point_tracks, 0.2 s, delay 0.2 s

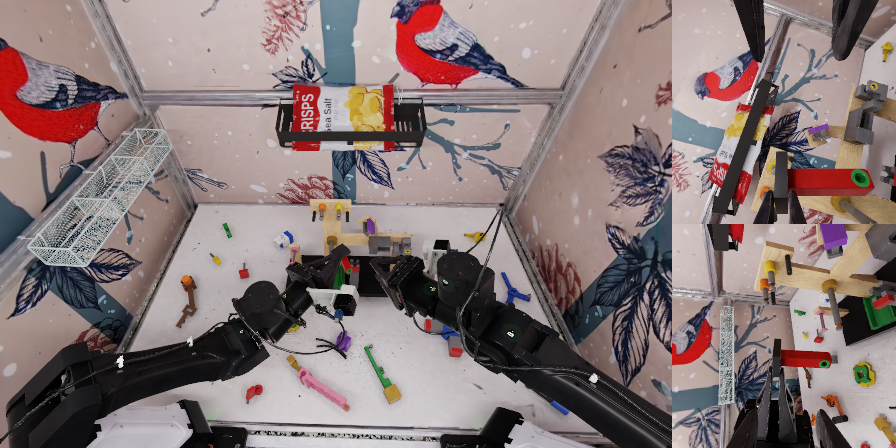R 83 87 614, -63 -30 72, 33 73 60, 35. L -4 75 660, 64 -61 47, 31 76 57, 8. Camera 802, -2 -70 -72
0: (431.6, 297.8, 0.528)
1: (375.1, 259.5, 0.598)
2: (382.4, 278.0, 0.631)
10: (293.6, 302.6, 0.604)
11: (336.2, 265.0, 0.668)
12: (332.0, 255.6, 0.652)

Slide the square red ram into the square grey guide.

0: (427.7, 296.5, 0.531)
1: (371.7, 257.5, 0.598)
2: (377.9, 276.0, 0.631)
10: (297.1, 305.4, 0.599)
11: (343.3, 268.5, 0.653)
12: (340.7, 261.8, 0.641)
